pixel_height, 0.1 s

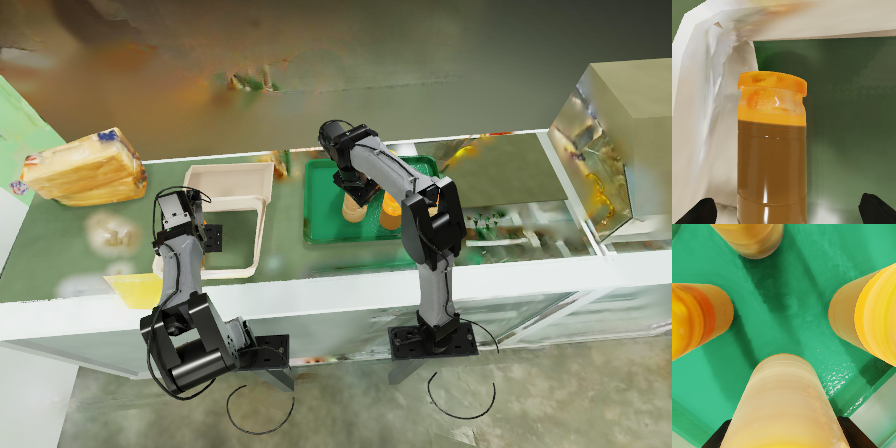R 48 775 546, 16 96 22, 67 5 -74, 58. L -377 793 426, -31 84 46, 95 27 14, 85. Camera 897, -2 86 50, 100 2 0

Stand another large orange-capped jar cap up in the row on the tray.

R363201107494500495490 L192245089492493505499
